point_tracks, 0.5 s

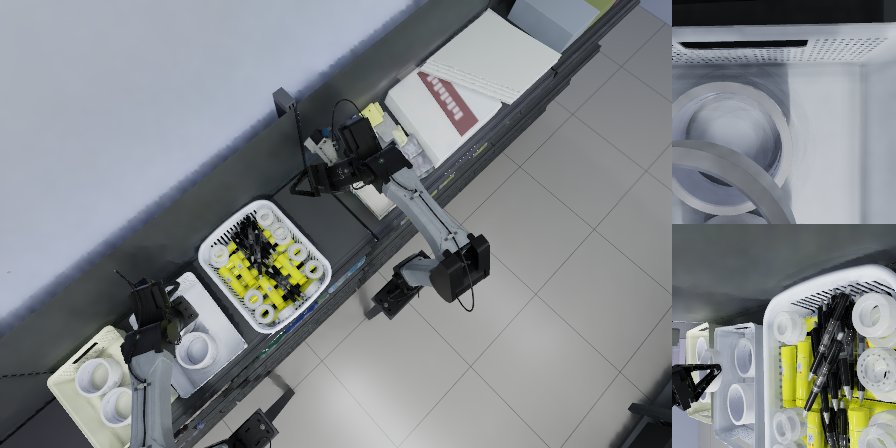R -71 -82 880, -84 27 47, 45 -13 88, 92. L -393 221 932, -24 2 97, 76 -62 20, 9. Camera 1083, 0 -30 -95
0: (349.4, 171.8, 0.824)
1: (292.4, 190.1, 0.831)
2: (317.3, 187.8, 0.929)
10: (168.5, 324.2, 0.816)
11: (182.9, 309.0, 0.935)
12: (173.0, 316.8, 0.929)

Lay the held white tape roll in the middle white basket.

0: (349.5, 171.9, 0.824)
1: (292.4, 190.2, 0.831)
2: (317.4, 187.9, 0.929)
10: (172.6, 318.5, 0.864)
11: (184.2, 305.6, 0.983)
12: (177.8, 310.7, 0.979)
